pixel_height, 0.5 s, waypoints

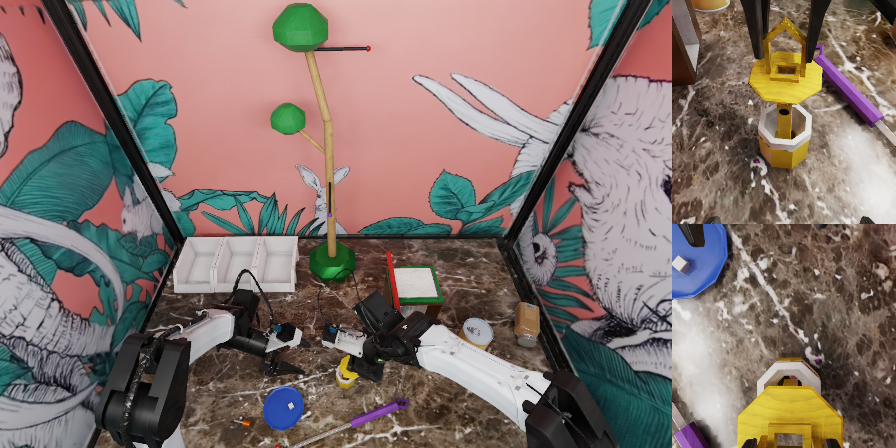R 29 768 313, -45 88 12, 28 1 96, 29. L -89 786 330, 89 43 -14, -15 -1 -99, 59. Camera 882, -1 71 70, 100 1 0

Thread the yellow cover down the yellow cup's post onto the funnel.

R348361115502496504471 L303356105501500498501
